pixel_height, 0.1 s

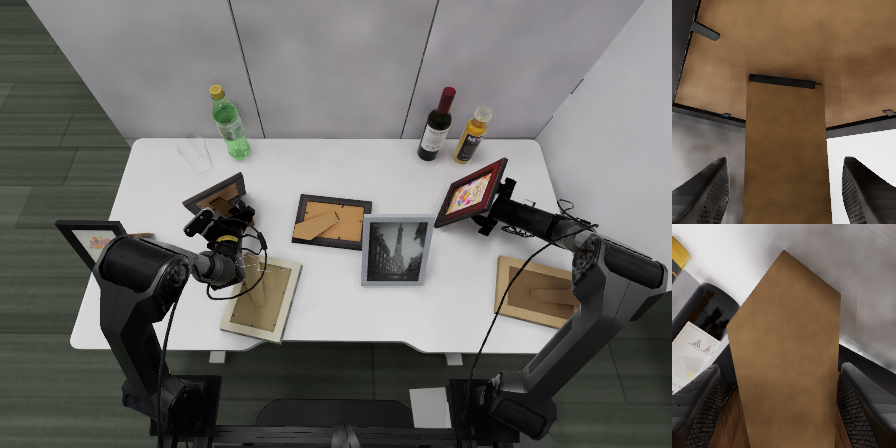R 341 792 462, -57 47 67, -40 55 -73, 61. L -265 790 421, -17 48 86, 74 -51 43, 59. Camera 848, -1 90 44, 100 1 0

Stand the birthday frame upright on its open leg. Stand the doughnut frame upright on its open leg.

R481197082495507491501 L229212086491507495501
